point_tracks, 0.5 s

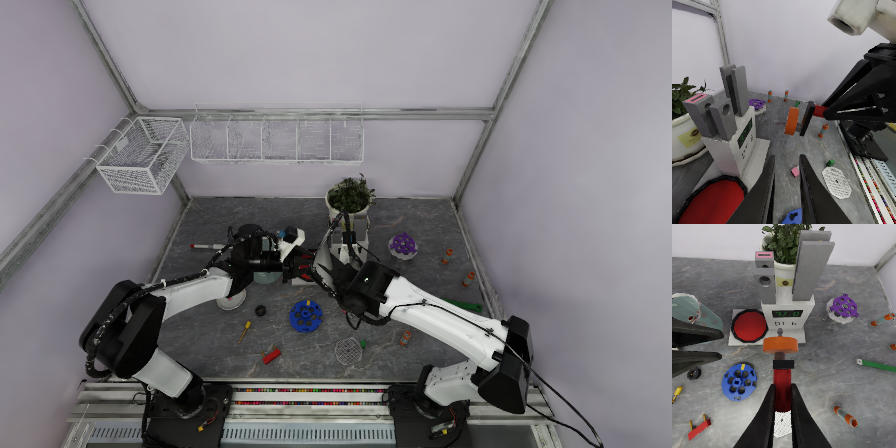R 33 128 740, 1 -7 100, 100 -2 -1, 16. L -57 102 791, 97 3 22, 15 66 -73, 22. Camera 886, 0 -64 -77
0: (350.7, 287.5, 0.621)
1: (341.7, 274.1, 0.741)
2: (355.9, 273.8, 0.740)
10: (270.0, 261.2, 0.764)
11: (315.9, 267.2, 0.775)
12: (314.4, 255.5, 0.806)

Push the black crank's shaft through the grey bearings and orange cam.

0: (343.7, 273.8, 0.605)
1: (336.4, 266.9, 0.724)
2: (344.4, 266.6, 0.725)
10: (272.4, 255.2, 0.756)
11: (318.6, 262.4, 0.756)
12: (318.4, 249.5, 0.782)
